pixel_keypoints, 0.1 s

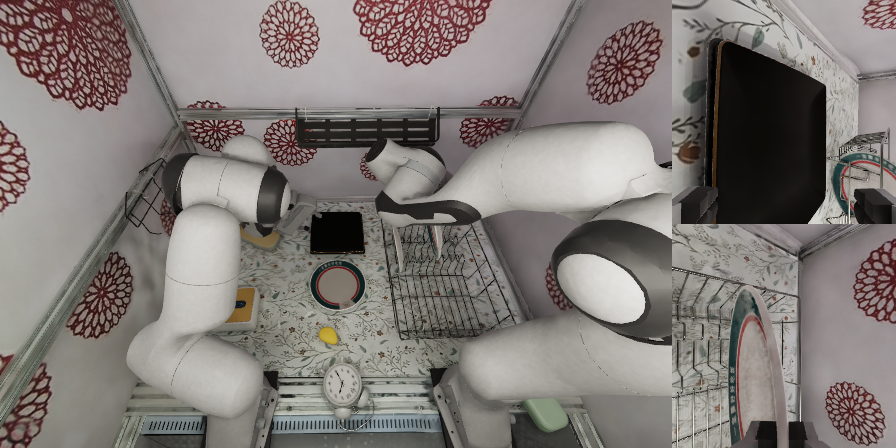R 280 -37 809, 67 48 57, 74 -43 -51, 4. L -92 -6 1071, 82 37 45, 58 -53 -62, 77. Camera 897, -1 -64 -76

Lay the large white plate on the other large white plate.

R576439466595477466601473471 L445480489480486486468508488
